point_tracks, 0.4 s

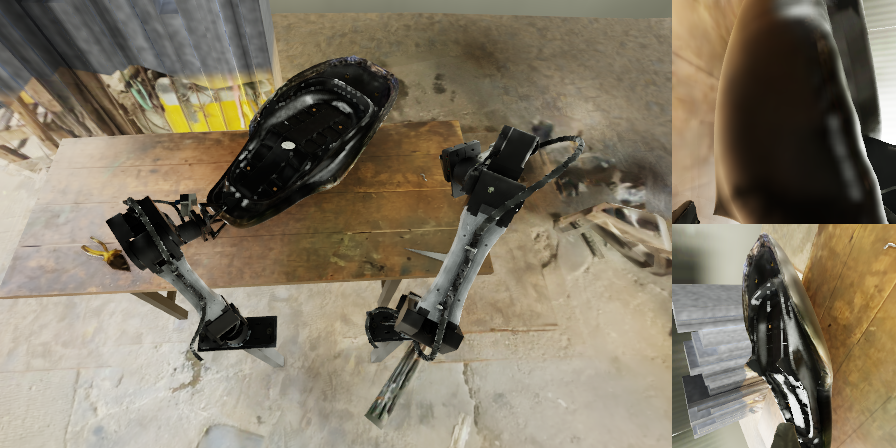R 233 -142 750, -22 -45 86, 26 82 50, 0. L -337 -32 1058, 76 -47 44, 22 -45 -86, 92. Camera 989, 0 -46 -89
0: (476.1, 176.6, 0.646)
1: (444.0, 153.4, 0.745)
2: (445.0, 162.0, 0.755)
10: (186.6, 232.5, 1.005)
11: (223.3, 204.1, 1.009)
12: (225.4, 222.0, 1.106)

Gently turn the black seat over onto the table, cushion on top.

10: (189.0, 228.0, 1.011)
11: (226.9, 201.5, 1.015)
12: (227.8, 219.0, 1.113)
